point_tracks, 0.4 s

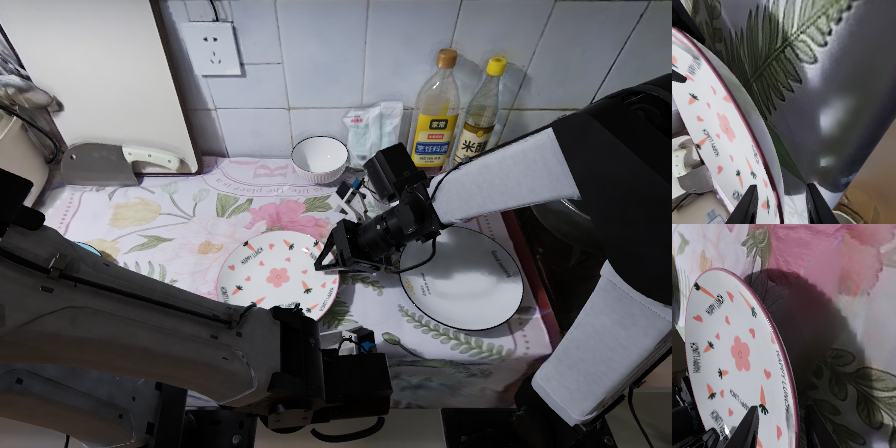R -13 69 610, -71 45 55, 68 22 70, 33. L -77 159 538, -16 -6 98, 9 99 7, 34. Camera 544, -1 -64 -77
0: (385.0, 233.9, 0.545)
1: (316.6, 263.3, 0.592)
2: (339.1, 267.8, 0.629)
10: (285.4, 370.9, 0.419)
11: (284.8, 352.1, 0.540)
12: (281.0, 315.7, 0.536)

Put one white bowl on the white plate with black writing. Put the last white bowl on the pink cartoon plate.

0: (384.9, 233.8, 0.546)
1: (316.0, 262.7, 0.592)
2: (339.0, 270.4, 0.627)
10: (275.4, 372.5, 0.420)
11: (271.3, 352.4, 0.539)
12: (268.4, 316.0, 0.534)
